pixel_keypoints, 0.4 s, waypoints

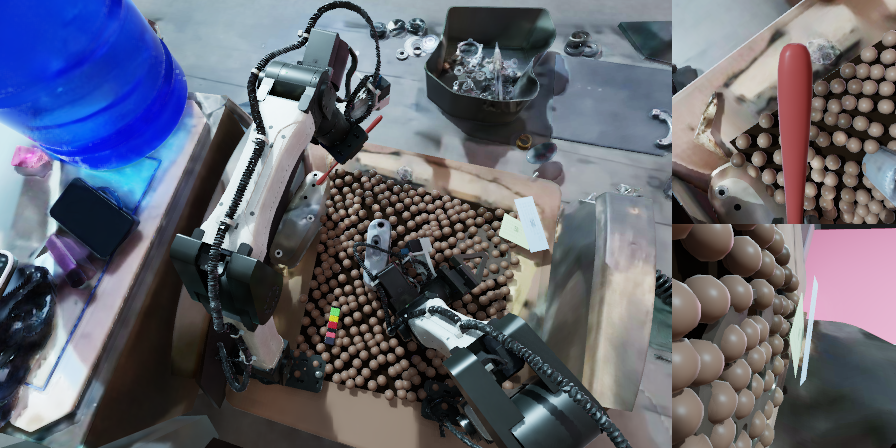R 277 87 710, 79 -48 38, 13 -48 -87, 93. L 29 -149 652, 37 8 93, 62 72 -31, 10. Camera 776, -10 -32 -94

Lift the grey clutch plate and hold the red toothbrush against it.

R595601505622570510651537504 L490350500518387502512377498
